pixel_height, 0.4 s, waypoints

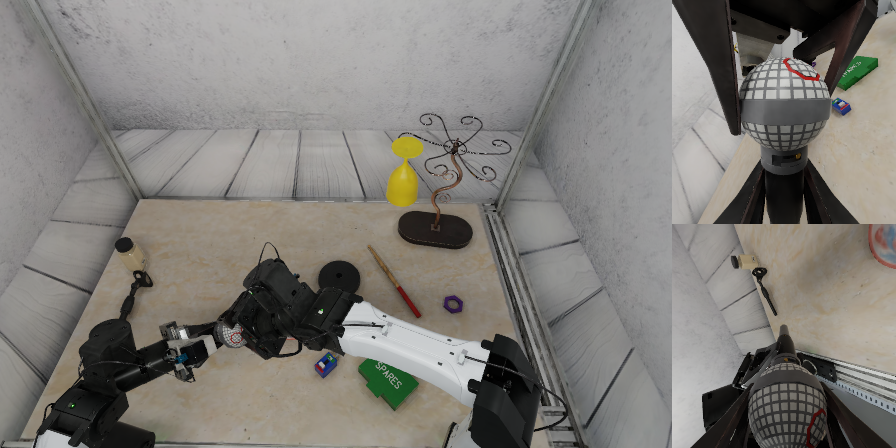R -188 654 319, -75 63 17, 57 76 -30, 64. L -232 692 332, 75 29 59, 33 61 -72, 31. Camera 895, 0 75 66, 100 1 0

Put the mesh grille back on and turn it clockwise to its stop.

R235329239492507503490 L218332204502501500485
